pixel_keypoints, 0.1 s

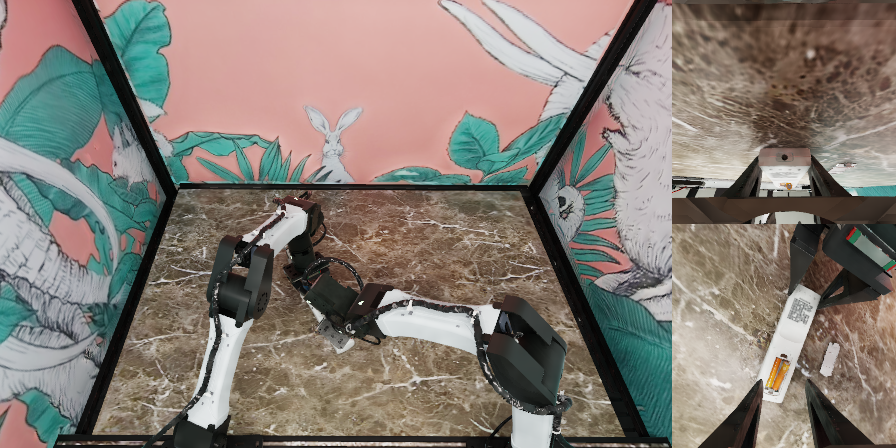R -1 222 861, -20 27 94, 61 -71 34, 44. L -59 175 969, 18 85 49, 86 -38 34, 48. Camera 881, 0 -63 -78

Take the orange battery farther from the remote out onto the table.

R508633521490658515509639510 L466545499485594497467607503
